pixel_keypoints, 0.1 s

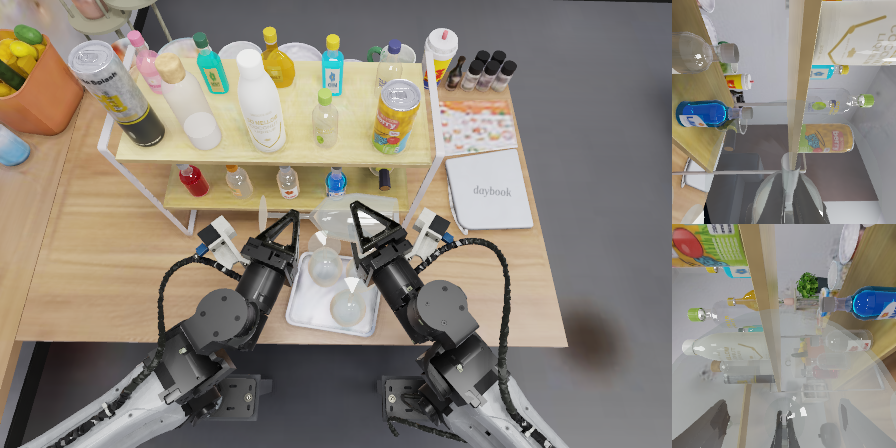R 30 -6 549, -51 -79 33, -1 39 92, 76. L -65 -8 549, 37 -85 37, 1 -39 -92, 8. Camera 828, 2 -38 -93

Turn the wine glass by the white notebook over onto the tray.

R565597508522473495518518522 L421601492456487500457495487
